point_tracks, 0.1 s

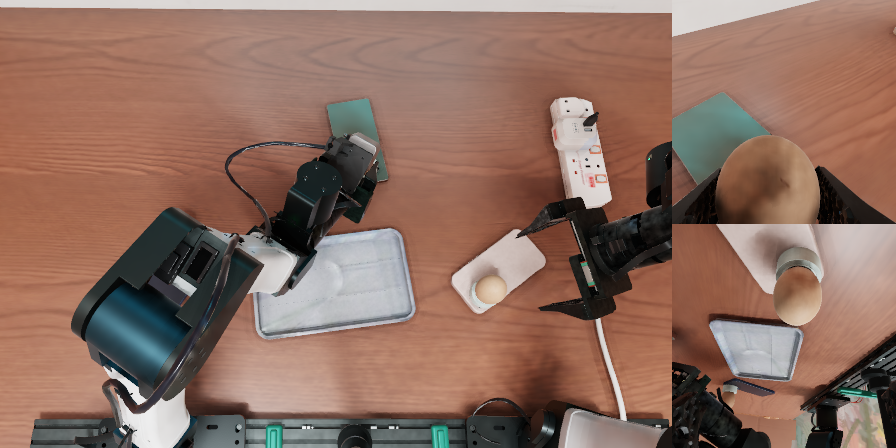R 262 57 643, -54 30 79, 25 95 -20, 95. L 38 -99 787, 49 -60 63, 84 52 -16, 43. Camera 785, 1 -32 -95
0: (632.6, 242.6, 0.549)
1: (524.8, 225.9, 0.655)
2: (554.0, 312.1, 0.632)
10: (321.6, 205.2, 0.712)
11: (377.3, 171.2, 0.782)
12: (343.6, 151.5, 0.793)

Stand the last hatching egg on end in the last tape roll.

0: (632.6, 242.6, 0.549)
1: (524.7, 225.6, 0.655)
2: (554.1, 312.3, 0.632)
10: (328.3, 197.4, 0.724)
11: (382.2, 162.1, 0.792)
12: (351.1, 144.1, 0.802)
